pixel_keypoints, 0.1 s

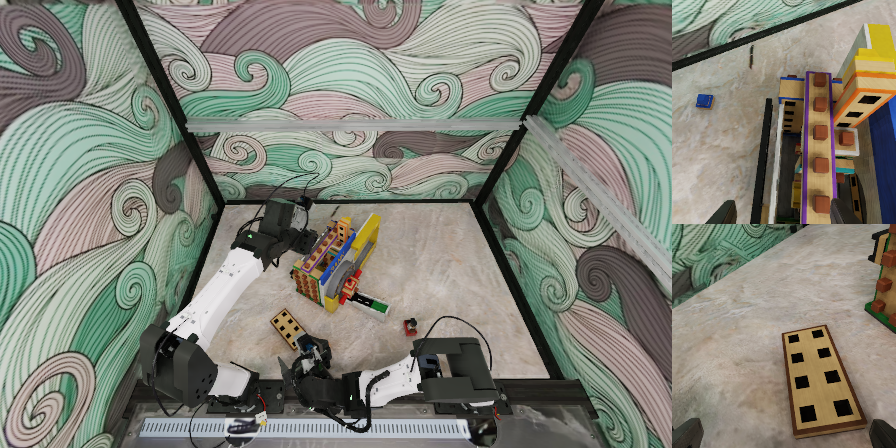R -111 351 749, -62 -31 72, 78 -35 52, 95. L -84 31 794, 36 -6 93, 89 33 -32, 52. Camera 876, -1 -65 -76

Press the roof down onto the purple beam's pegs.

R495733504452715512488670509 L445519481479519482456504485
